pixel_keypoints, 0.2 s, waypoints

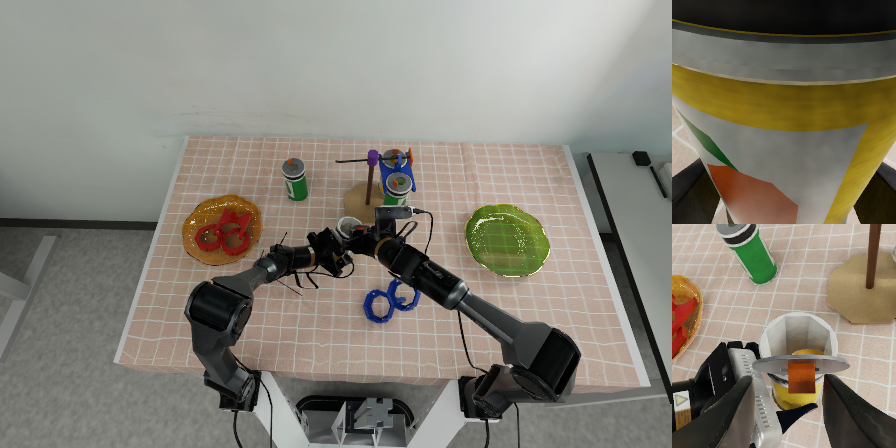R 60 25 875, -32 -22 92, 95 -4 32, 37. L 14 79 1048, 64 -2 77, 54 71 -44, 67. Camera 1034, -1 -49 -87

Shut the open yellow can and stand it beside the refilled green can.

R547535516515516517534514513 L476547500509551509501533492
